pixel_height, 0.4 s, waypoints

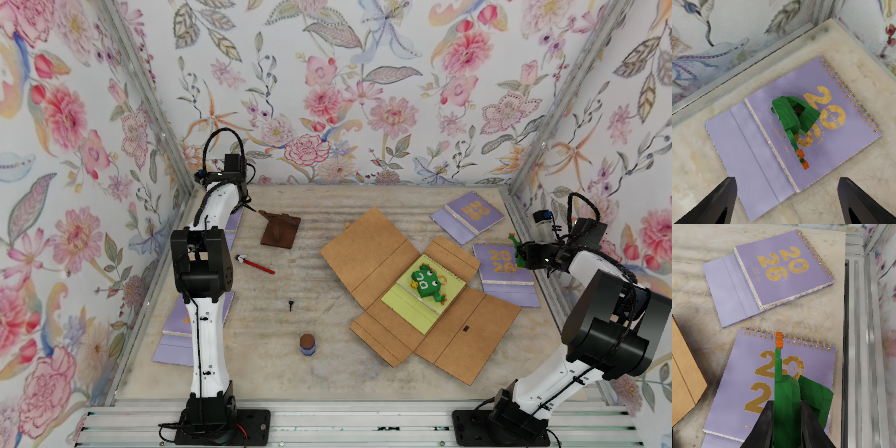R 526 770 551, -12 70 71, 99 1 16, 17. L -346 771 689, -52 78 36, 58 1 82, 71. Camera 878, 1 77 64, 100 -1 0

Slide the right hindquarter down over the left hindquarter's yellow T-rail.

R524249109500500500483 L215208108504497504499
